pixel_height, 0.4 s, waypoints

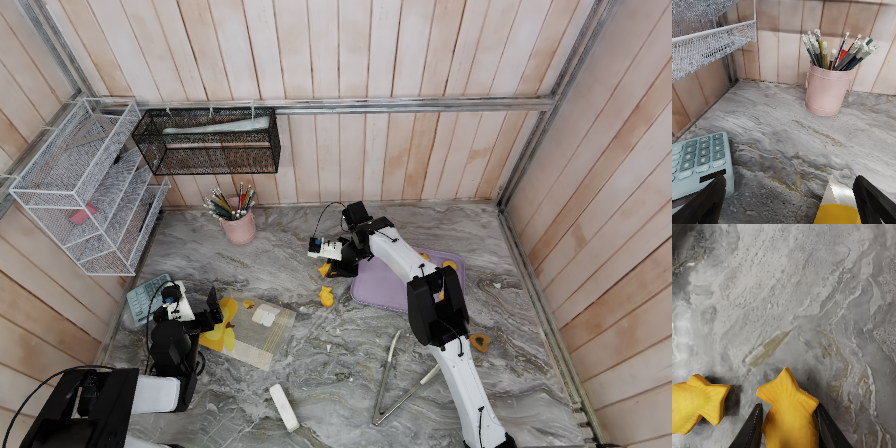R -32 863 549, -58 81 6, 5 -3 100, 36. L -363 780 423, -17 19 97, 98 -5 18, 93. Camera 894, -1 77 64, 100 2 0

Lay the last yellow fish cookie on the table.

R331273015496500499515 L193296115
